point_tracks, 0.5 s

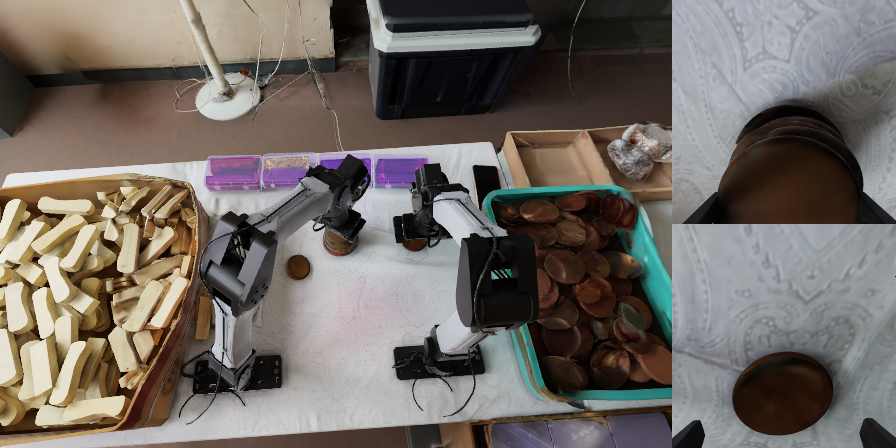R 214 30 919, 1 33 94, 100 -8 2, 94. L 11 10 909, 10 35 93, 84 48 -27, 78. Camera 872, -2 -47 -88
0: (428.7, 219.8, 0.805)
1: (396.1, 237.1, 0.918)
2: (439.3, 233.6, 0.920)
10: (335.3, 210.0, 0.797)
11: (356.3, 237.1, 0.895)
12: (324.6, 219.0, 0.922)

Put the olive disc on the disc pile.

0: (428.7, 220.0, 0.805)
1: (396.0, 237.3, 0.918)
2: (439.4, 233.7, 0.920)
10: (336.3, 211.7, 0.799)
11: (355.9, 238.1, 0.899)
12: (326.8, 220.8, 0.924)
